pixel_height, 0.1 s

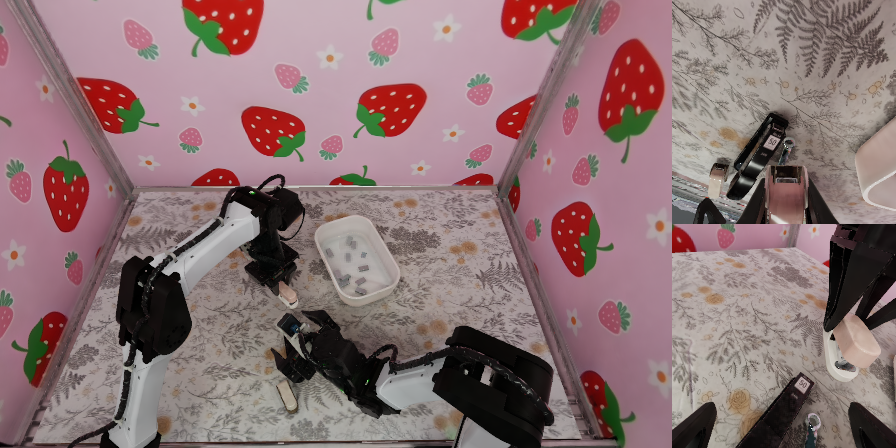R -97 784 352, -67 38 64, 62 -19 76, 95. L -128 765 455, 10 99 -12, 70 2 71, 27. Camera 885, 0 77 64, 100 0 0

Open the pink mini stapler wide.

R291331100501501501500 L280286120500500500490
